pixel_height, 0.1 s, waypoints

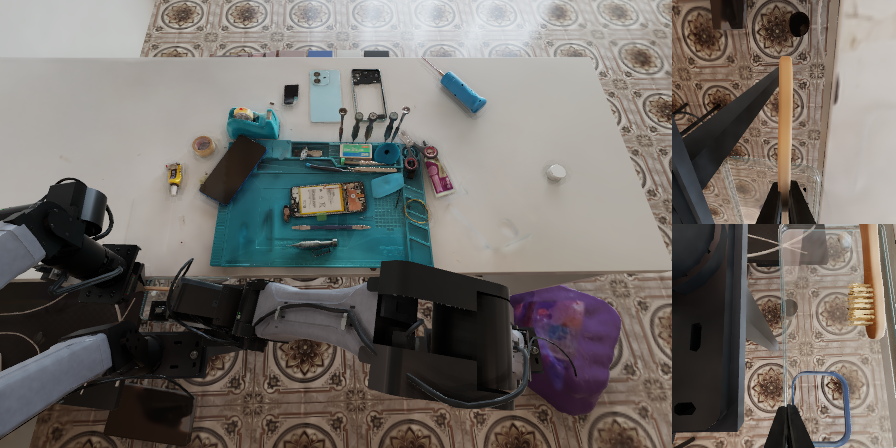R -228 611 30, -56 83 -1, 0 1 100, 2. L -374 593 84, -1 99 -15, 2 15 99, 6. Camera 607, 1 94 34, 100 -1 0

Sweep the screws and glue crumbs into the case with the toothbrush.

R214315000502502501498 L131295028489500499494
